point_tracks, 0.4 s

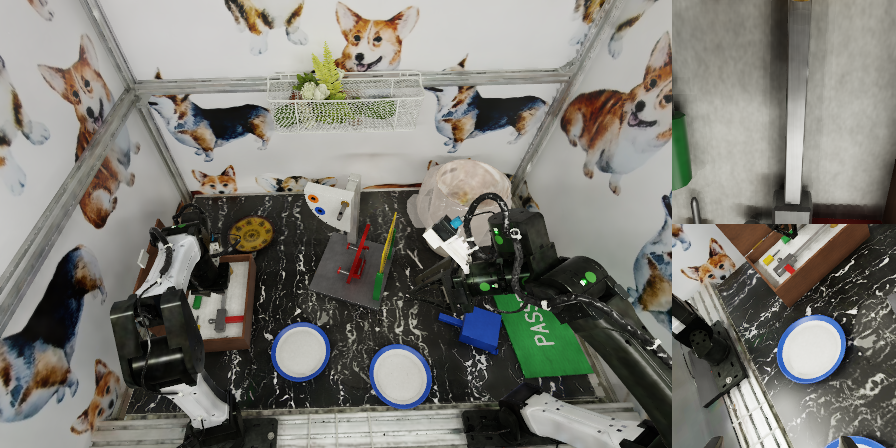R 150 113 621, -83 21 51, 43 -33 84, 47. L -303 171 877, -2 59 81, 100 -6 7, 33. Camera 894, -1 -63 -77
0: (491.2, 277.9, 0.560)
1: (415.5, 296.5, 0.593)
2: (424.0, 278.4, 0.649)
10: (201.8, 268.7, 0.780)
11: (226.5, 291.0, 0.879)
12: (204.9, 292.6, 0.875)

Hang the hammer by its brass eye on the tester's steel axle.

0: (494.2, 280.8, 0.565)
1: (422.3, 308.3, 0.569)
2: (420.7, 287.2, 0.631)
10: (201.5, 267.8, 0.773)
11: (227.4, 291.2, 0.870)
12: (205.3, 292.9, 0.867)
